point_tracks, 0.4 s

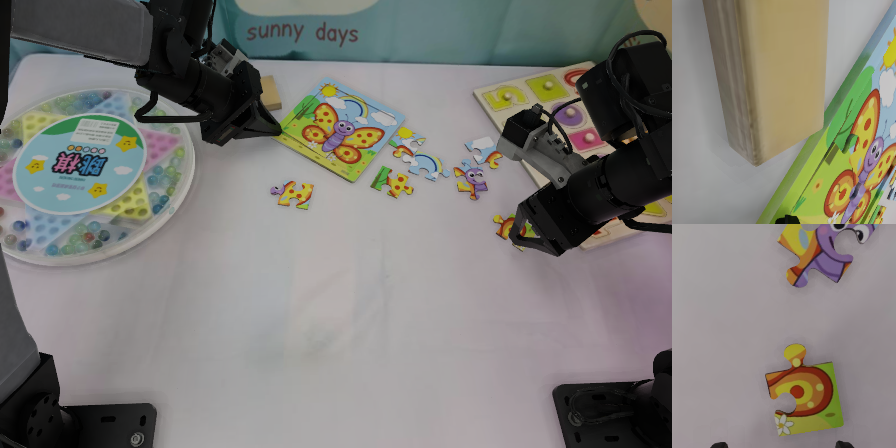R 237 0 569, -25 30 92, 80 -47 37, 50. L -90 -139 676, 63 23 74, 74 -48 -48, 0. Camera 533, 3 -51 -86
0: (610.3, 187.2, 0.459)
1: (513.2, 238.5, 0.556)
2: (551.0, 210.8, 0.582)
10: (202.8, 90.1, 0.587)
11: (278.0, 122.9, 0.671)
12: (268.6, 131.0, 0.681)

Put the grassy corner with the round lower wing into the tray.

0: (628.8, 191.2, 0.463)
1: (527.9, 241.7, 0.560)
2: (556.2, 204.0, 0.588)
10: (203.1, 91.4, 0.589)
11: (276.6, 125.7, 0.675)
12: (267.0, 133.7, 0.683)
